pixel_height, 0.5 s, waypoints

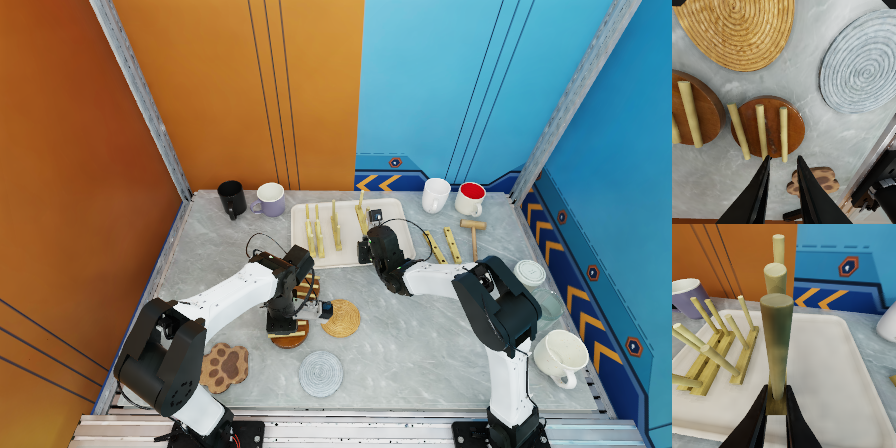R 95 786 616, -19 45 87, 98 3 20, 18. L -119 804 357, 0 100 0, 6 0 -100, 28. Camera 874, 0 76 65, 100 0 0

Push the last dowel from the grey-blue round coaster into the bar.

R358239048494507495482 L286325070500498500501
